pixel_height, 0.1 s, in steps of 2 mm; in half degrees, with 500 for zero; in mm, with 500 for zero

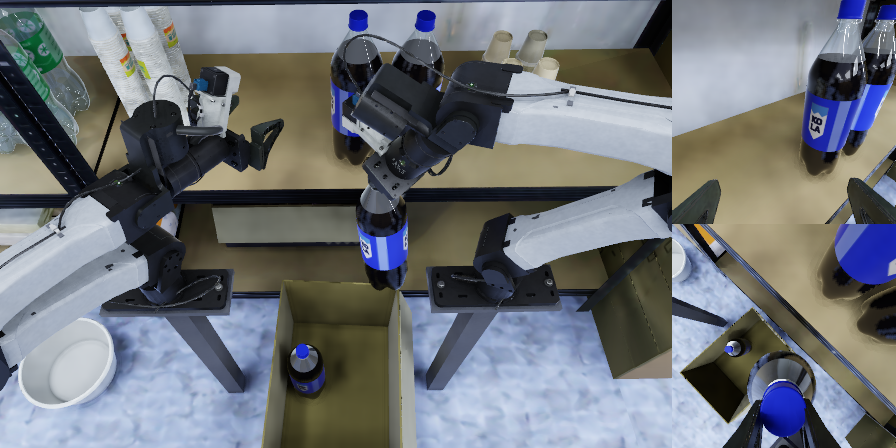R 61 575 454, -29 89 35, 71 -5 70, 28. L -134 533 549, 58 14 80, 81 -1 -59, 91. Camera 1331, -1 84 54, 100 1 0

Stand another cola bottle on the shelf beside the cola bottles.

R395124431509491517472 L287136392497526500501
